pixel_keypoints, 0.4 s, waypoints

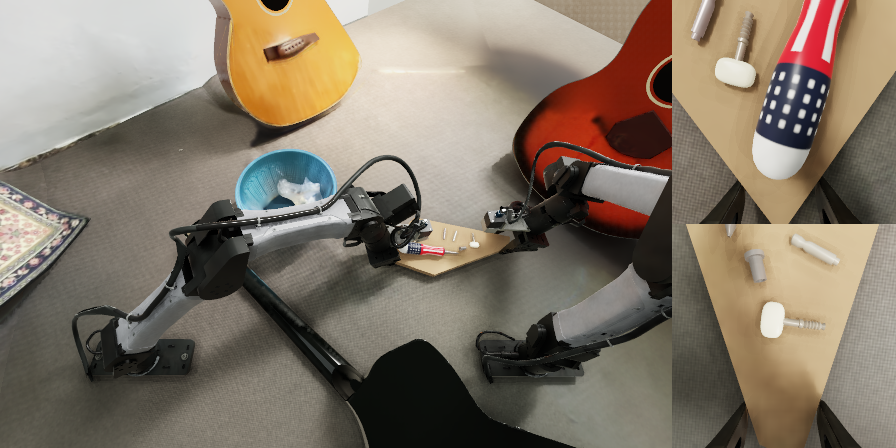R 401 42 776, -38 47 80, -3 -87 50, 48. L 123 70 770, 36 40 84, 19 85 -49, 49. Camera 731, 0 -49 -87

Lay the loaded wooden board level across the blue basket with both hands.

R713478463668529473660494465 L542503449562551454555514451
